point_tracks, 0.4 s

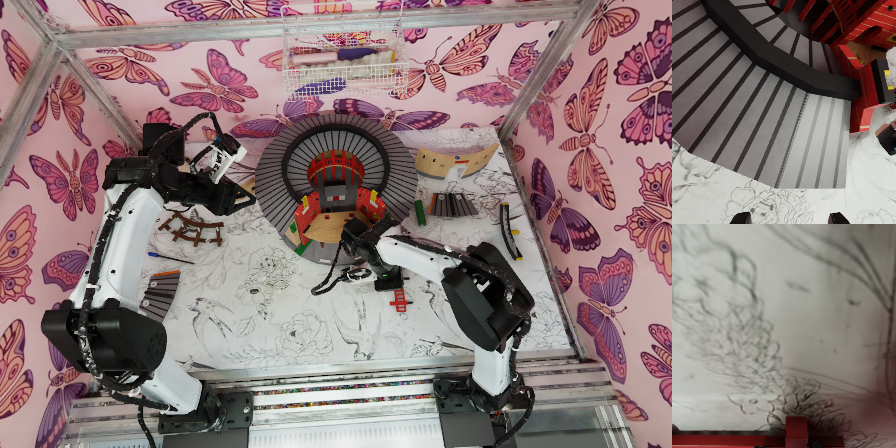R 147 142 872, 32 41 85, -3 -89 45, 19. L -194 -60 724, 63 5 78, 70 41 -59, 33. Camera 869, -1 -44 -90
0: (383.8, 264.3, 0.769)
1: (393.7, 286.0, 0.863)
2: (392.1, 271.5, 0.880)
10: (192.5, 189.0, 0.630)
11: (252.8, 200.8, 0.708)
12: (239.5, 191.9, 0.739)

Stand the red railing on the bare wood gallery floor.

0: (382.8, 263.7, 0.772)
1: (390.9, 285.4, 0.868)
2: (389.3, 270.6, 0.885)
10: (192.4, 188.9, 0.630)
11: (252.7, 200.8, 0.708)
12: (239.4, 191.9, 0.739)
